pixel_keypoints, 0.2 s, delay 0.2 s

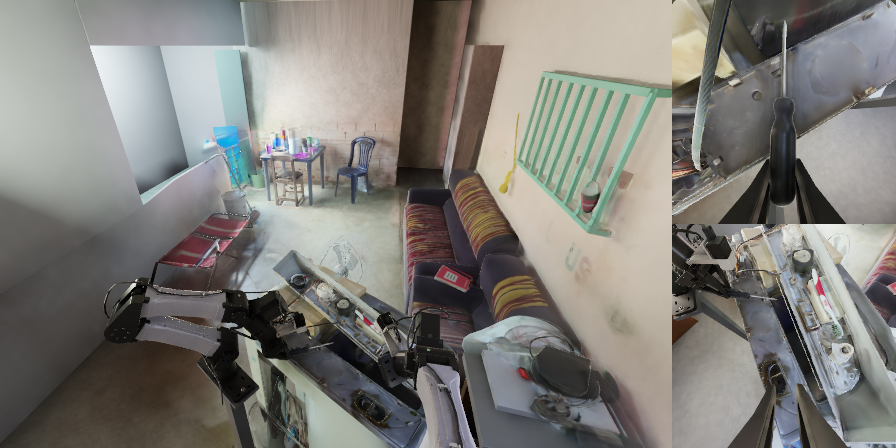R 123 341 774, -33 35 88, 89 -20 41, 22. L -154 395 961, 45 73 51, 35 38 -86, 24. Camera 855, 0 -87 -49

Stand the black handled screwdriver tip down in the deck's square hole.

R575709500541712498557700502 L429641470447677499447669476
